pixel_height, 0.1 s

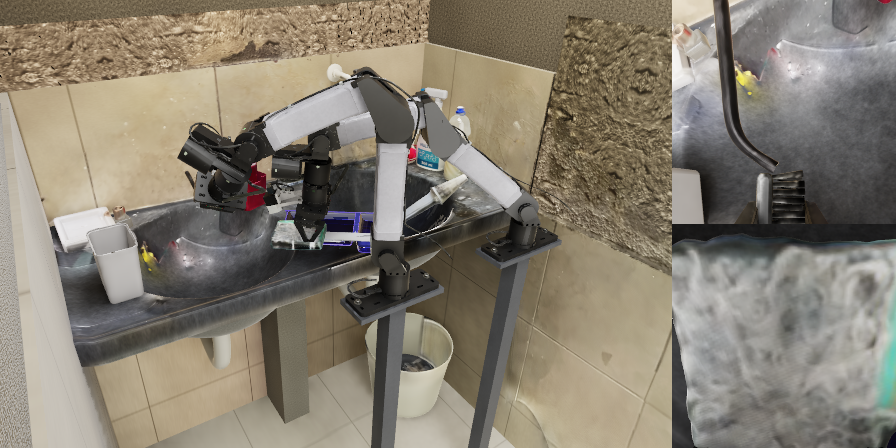R -60 604 1042, -11 99 9, 13 -8 99, 67. L -264 495 971, -43 67 60, 90 34 28, 22. Camera 663, 0 49 87, 100 0 0

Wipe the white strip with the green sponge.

R315222088499499508461 L212204168500500500478
